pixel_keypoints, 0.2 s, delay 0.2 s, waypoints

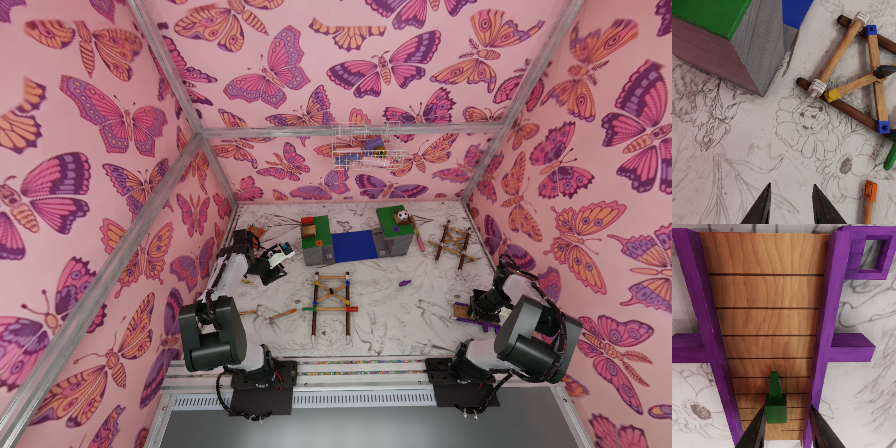R 477 315 840, -7 64 77, -17 75 -64, 30. L -190 168 861, 50 29 81, 51 66 -55, 27. Camera 886, -1 -64 -77

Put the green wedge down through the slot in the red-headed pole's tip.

R655613502635628492636637515 L422563500449576503445565497
